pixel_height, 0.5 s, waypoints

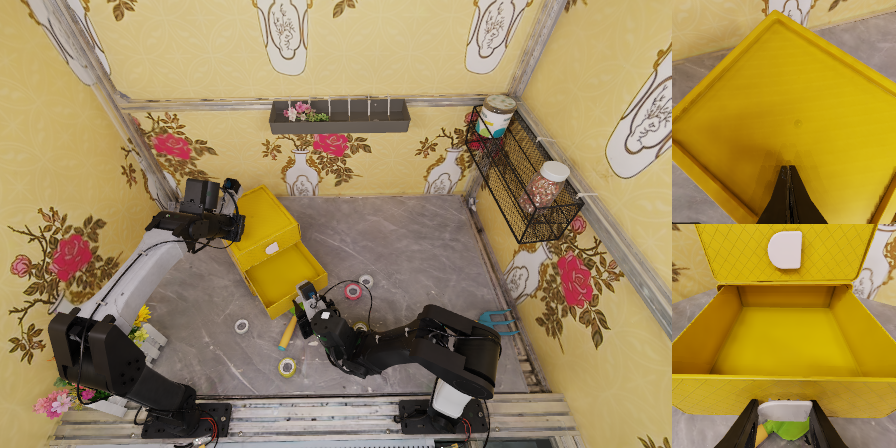R -101 768 386, -56 29 78, 81 1 58, 37. L -270 645 546, 19 74 64, 96 0 -28, 0. Camera 885, -1 76 65, 100 2 0

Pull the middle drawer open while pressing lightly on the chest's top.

R305303116499500499521 L236220264493500501500
